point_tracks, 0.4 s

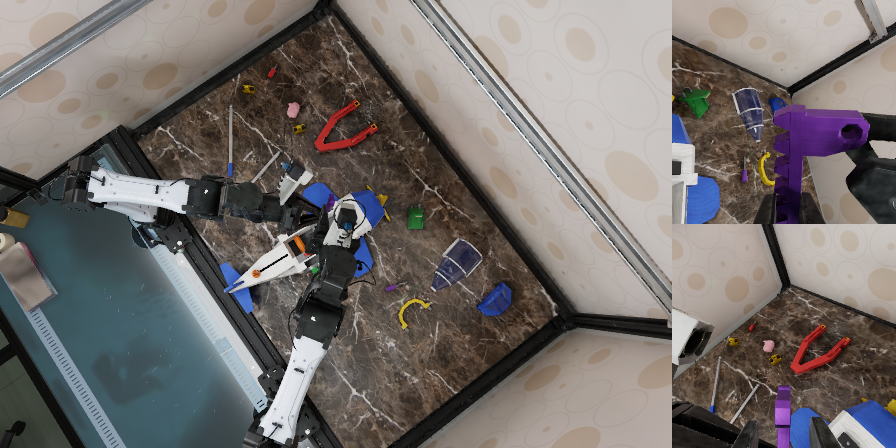R -9 -25 1008, -3 -85 52, 95 14 27, 29. L -36 -19 1051, 95 14 29, 18 52 -84, 13. Camera 1346, 0 -15 -99
0: (333.1, 263.2, 0.945)
1: (320.6, 210.5, 1.001)
2: (342.8, 213.8, 1.014)
10: (265.6, 206.9, 1.017)
11: (320.8, 218.9, 1.037)
12: (318.6, 211.5, 1.065)

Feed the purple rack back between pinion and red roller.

0: (333.7, 259.0, 0.948)
1: (321.9, 206.2, 1.003)
2: (344.1, 209.8, 1.016)
10: (265.5, 207.0, 1.017)
11: (320.4, 217.5, 1.043)
12: (319.0, 212.9, 1.059)
